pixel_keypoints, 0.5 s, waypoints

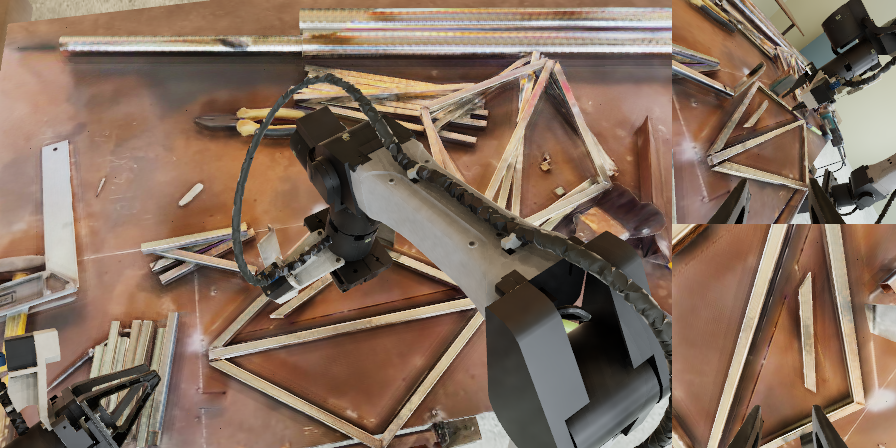R 3 65 670, -13 54 83, -54 -74 40, 37. L -208 167 554, 70 -52 49, 53 -8 -84, 42. Camera 702, 0 -47 -88

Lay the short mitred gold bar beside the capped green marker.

R493504537495600531472558527 L198849493316738486303720495
